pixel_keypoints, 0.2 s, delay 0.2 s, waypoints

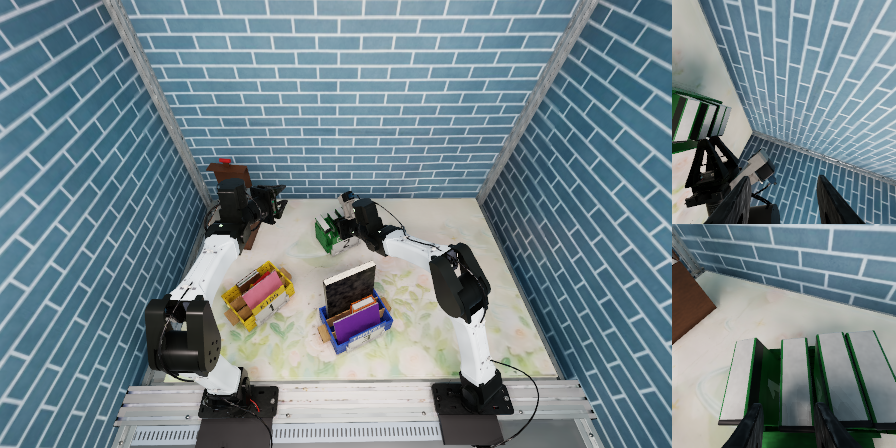R 13 -10 990, -51 -21 83, 85 -29 44, 34. L -156 -86 838, 52 -44 73, -4 -87 -50, 46. Camera 895, 1 -65 -76

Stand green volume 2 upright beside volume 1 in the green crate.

R526506480500497486511491480 L417481501446438498449473503
